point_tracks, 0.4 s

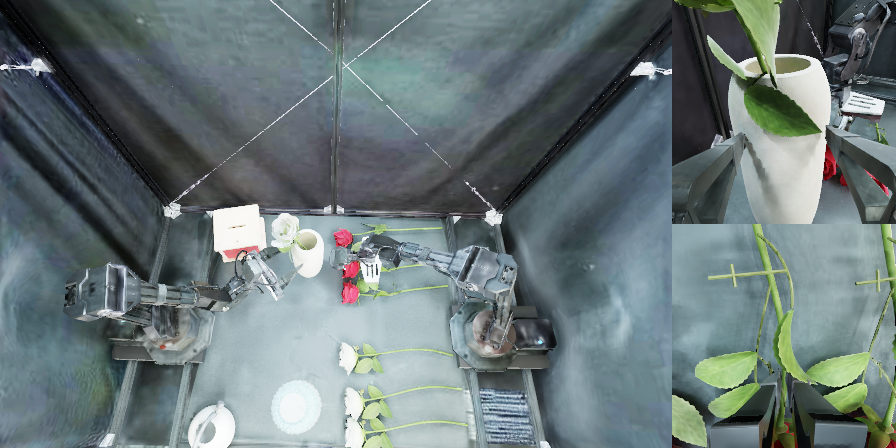R 121 154 1170, 6 45 89, -2 89 -45, 2. L -121 95 996, 82 -50 28, 57 75 -34, 61. Camera 1149, 2 -44 -90
0: (373.5, 256.8, 1.063)
1: (372.0, 266.8, 1.175)
2: (372.2, 273.0, 1.165)
10: (256.3, 280.3, 0.962)
11: (301.1, 268.5, 0.982)
12: (286.0, 246.4, 1.010)

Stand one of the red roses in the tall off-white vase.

0: (378.5, 248.1, 0.999)
1: (375.1, 260.0, 1.110)
2: (375.3, 266.0, 1.101)
10: (256.3, 280.4, 0.962)
11: (301.1, 268.6, 0.982)
12: (286.0, 246.5, 1.010)
